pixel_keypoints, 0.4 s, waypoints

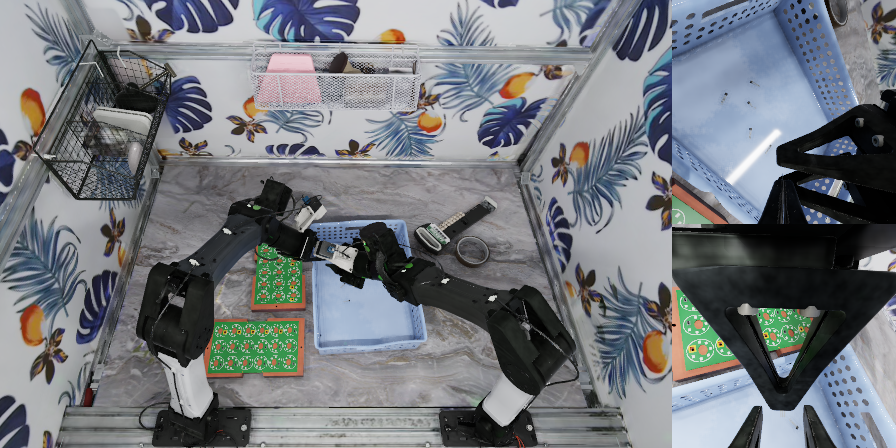R -7 84 962, -68 -5 73, 30 -93 22, 29. L -32 74 955, 71 39 59, 63 2 -78, 2. Camera 981, 2 -55 -84

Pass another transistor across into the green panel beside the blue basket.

R537563495496565496501540495 L443517494486546497482544492
